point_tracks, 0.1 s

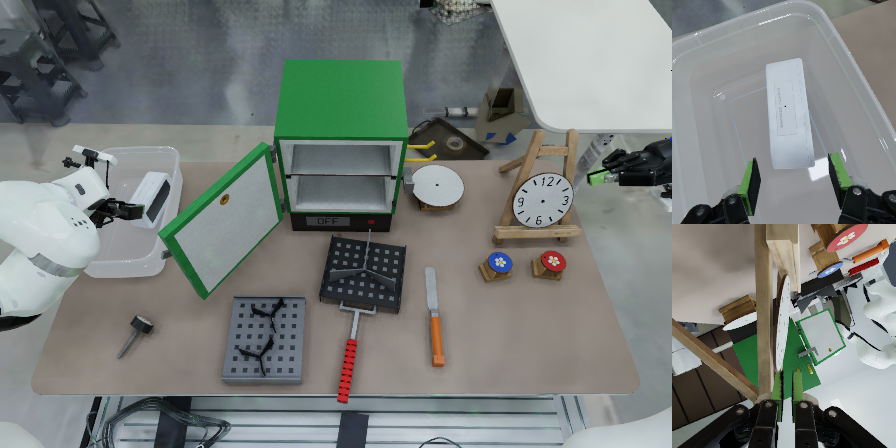R 541 -97 895, -93 29 20, -2 54 -84, 11. L -465 -39 952, 13 -7 99, 97 20 -12, 65. Camera 867, -1 -56 -83
0: (657.2, 159.2, 0.871)
1: (591.2, 174.5, 0.908)
2: (598.5, 181.2, 0.882)
10: (88.7, 208.1, 0.833)
11: (144.3, 210.1, 0.947)
12: (109.1, 202.8, 0.957)

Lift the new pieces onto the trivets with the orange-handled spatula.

0: (656.6, 159.5, 0.872)
1: (590.6, 174.7, 0.909)
2: (598.2, 181.5, 0.882)
10: (88.6, 208.0, 0.833)
11: (144.3, 210.1, 0.947)
12: (109.0, 202.7, 0.957)
